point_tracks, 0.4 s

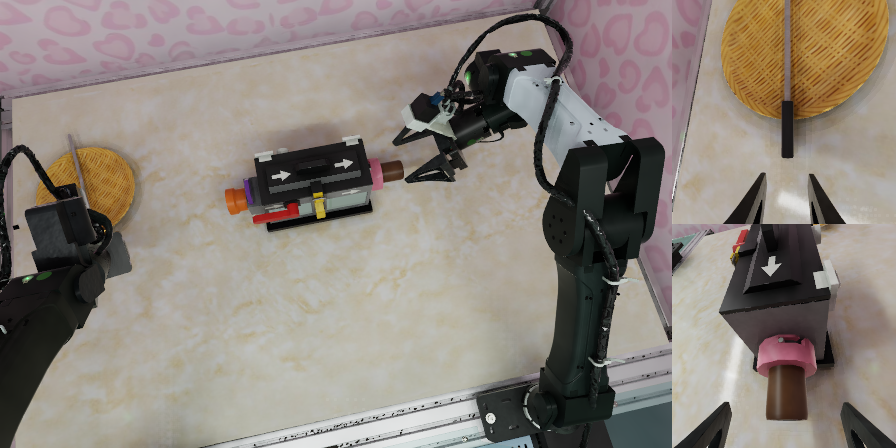R 121 -112 745, -83 39 39, -20 -87 45, 78. L -399 44 714, -40 -13 91, 89 -28 36, 29. Camera 767, 0 -28 -96
0: (471.9, 125.8, 0.698)
1: (413.6, 182.6, 0.723)
2: (398.3, 137.3, 0.767)
10: (86.8, 266.6, 0.605)
11: (111.7, 246.4, 0.723)
12: (79.4, 255.2, 0.705)

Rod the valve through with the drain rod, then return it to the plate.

0: (472.0, 125.8, 0.698)
1: (413.7, 182.7, 0.723)
2: (398.3, 137.2, 0.767)
10: (87.7, 264.3, 0.618)
11: (112.1, 244.8, 0.735)
12: (80.4, 253.4, 0.718)
